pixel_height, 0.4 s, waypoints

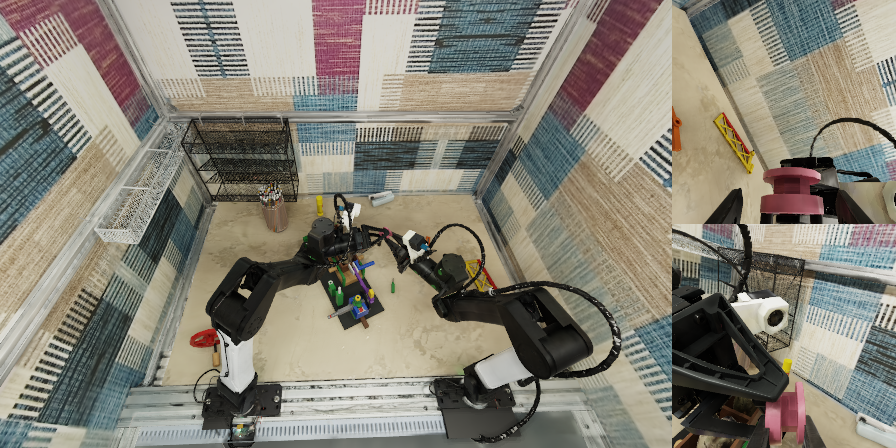R 154 659 474, -70 -12 71, 72 -21 67, 20. L 127 655 482, 97 0 25, 11 -91 -40, 57. Camera 889, 0 78 63, 100 0 0

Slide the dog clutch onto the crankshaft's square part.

R391238230500500500480 L381235236501500500497
